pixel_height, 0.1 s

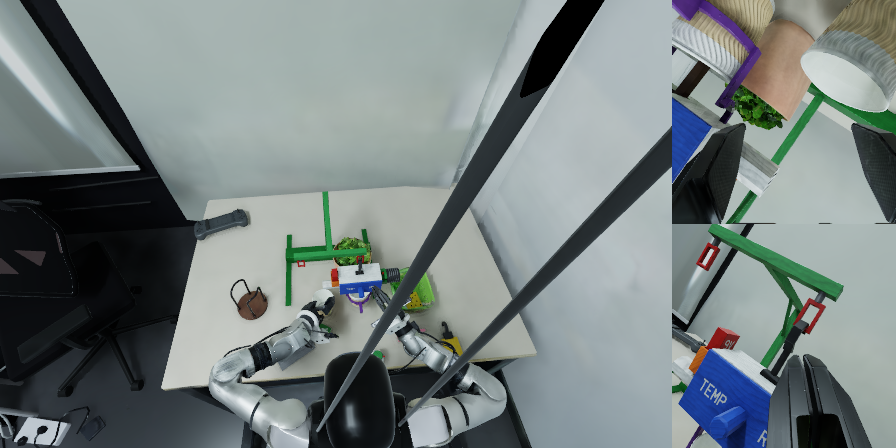R 98 753 372, -57 -36 74, 77 -54 33, 0. L -49 890 401, 39 47 80, -81 58 6, 66. Camera 1023, -1 78 62, 100 1 0

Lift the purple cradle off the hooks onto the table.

R376290269 L323300140500496477495
